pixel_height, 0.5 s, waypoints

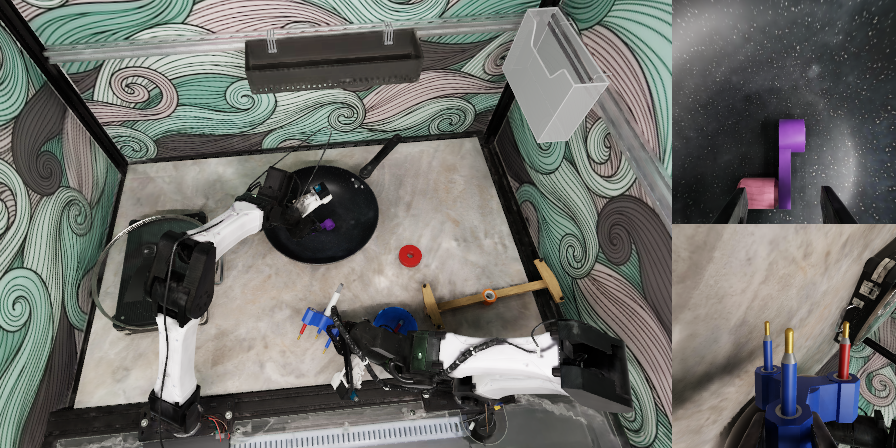R -23 867 251, -65 62 44, -71 -70 -6, 24. L -85 909 556, 51 80 31, 51 1 -86, 43. Camera 968, -2 86 52, 100 3 0

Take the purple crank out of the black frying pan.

R336331100500500500476 L328224018503503494499
